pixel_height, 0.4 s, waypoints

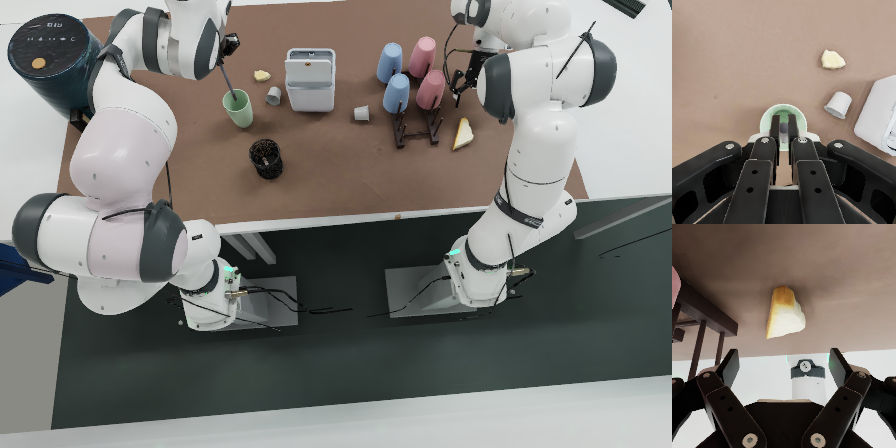R 397 1020 666, -11 71 -70, 99 0 -15, 87. L -308 834 695, -12 94 32, 93 0 38, 9. Camera 1098, -1 96 29, 100 1 0

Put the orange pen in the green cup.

R471110078500500500501 L225073195501501500491
